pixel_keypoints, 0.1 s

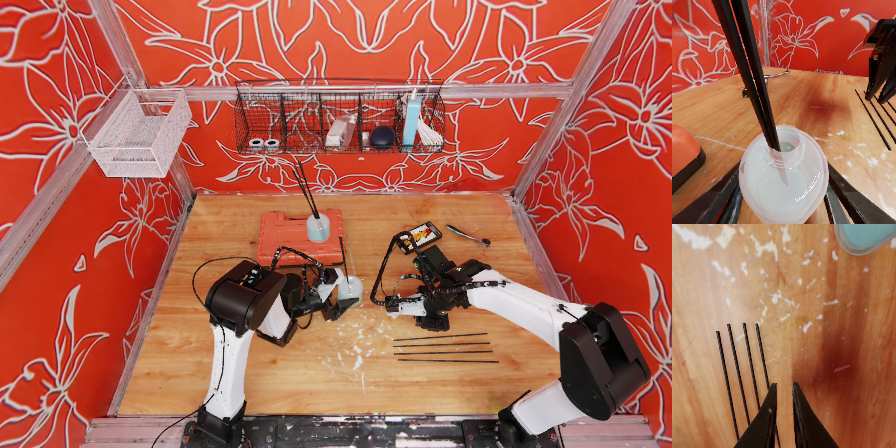R 208 241 865, -20 57 80, 4 -81 58, 16. L 35 181 945, 90 -20 40, 42 69 -59, 68. Camera 877, 0 -65 -76

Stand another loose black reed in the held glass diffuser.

R605624503592667495589643502 L473617500519616503507582497
